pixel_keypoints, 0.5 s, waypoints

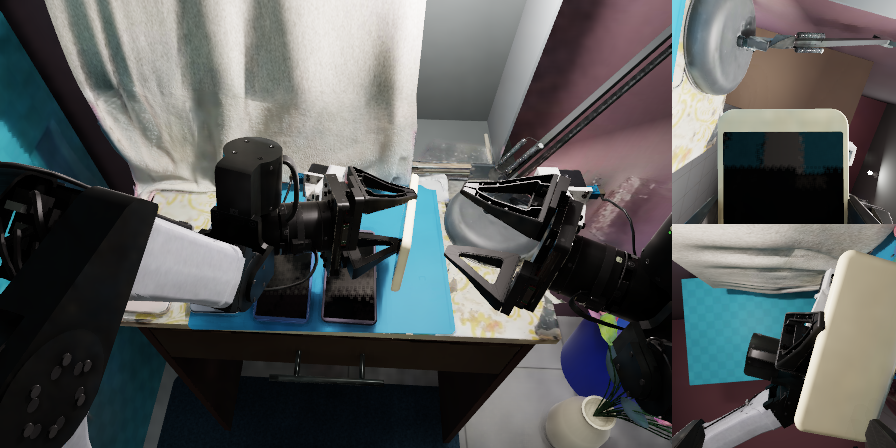R 128 2 467, -88 -36 32, 1 65 76, 94. L 74 -4 553, 97 -7 25, 10 -79 -61, 70. Camera 581, -1 -59 -81

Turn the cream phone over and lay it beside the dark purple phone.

R786616448657477539659593518 L490507457585470550552539527
